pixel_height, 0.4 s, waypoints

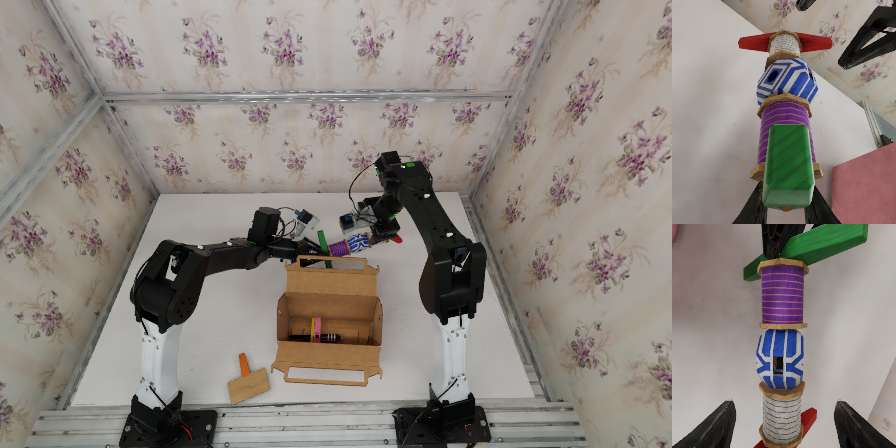R 92 706 573, -33 94 13, -35 -25 90, 70. L -30 775 545, 94 34 8, 26 -52 -82, 26. Camera 885, 1 76 65, 100 -1 0

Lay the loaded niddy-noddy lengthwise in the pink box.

R359242126497501502501 L323254108499500501474
